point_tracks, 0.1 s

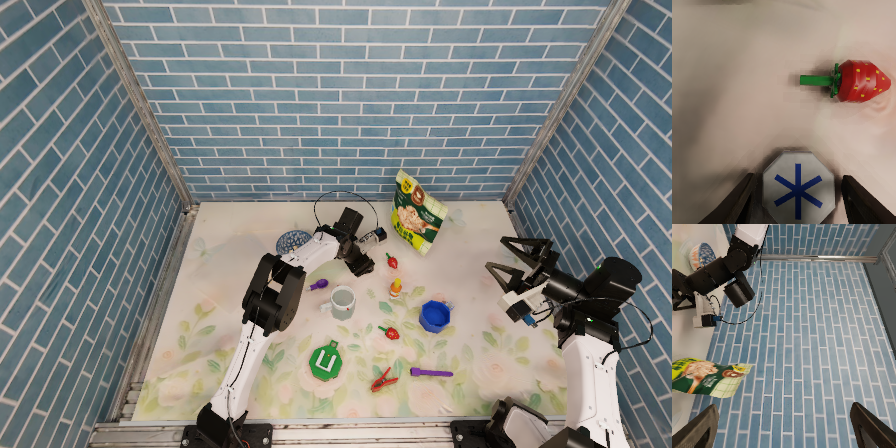R 335 64 705, -79 -47 40, -2 -62 -78, 91. L 89 117 1069, 48 35 81, 45 68 -57, 65. Camera 916, 1 -63 -77
0: (560.5, 287.2, 0.657)
1: (490.4, 269.3, 0.748)
2: (509.3, 239.5, 0.661)
10: (347.3, 250.5, 0.972)
11: (371.7, 272.1, 1.044)
12: (358.0, 251.7, 1.093)

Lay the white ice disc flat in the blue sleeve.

0: (560.5, 287.2, 0.657)
1: (490.3, 269.2, 0.748)
2: (509.4, 239.5, 0.661)
10: (347.3, 249.8, 0.972)
11: (371.5, 271.4, 1.045)
12: (357.5, 251.0, 1.093)
